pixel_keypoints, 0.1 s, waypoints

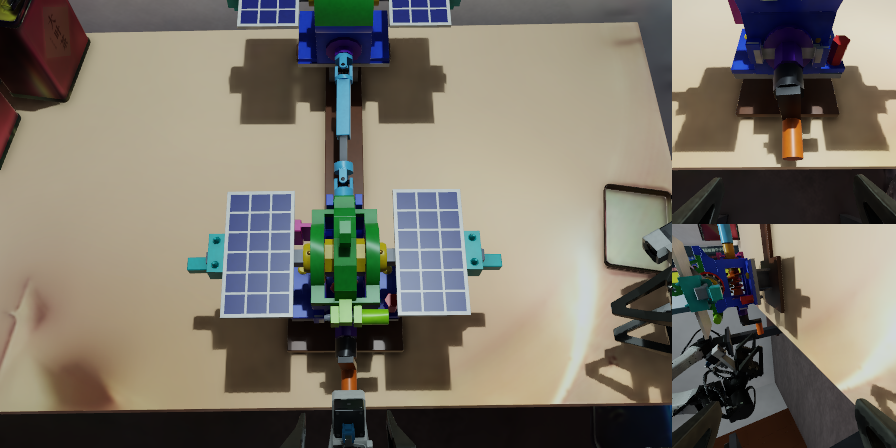R 337 114 775, -93 17 33, 37 44 82, 94. L 12 226 751, -1 -55 83, 100 -2 0, 93. Camera 856, -1 -41 -91

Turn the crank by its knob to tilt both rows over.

R881624501785619497786667502 L516898504565791500463794502
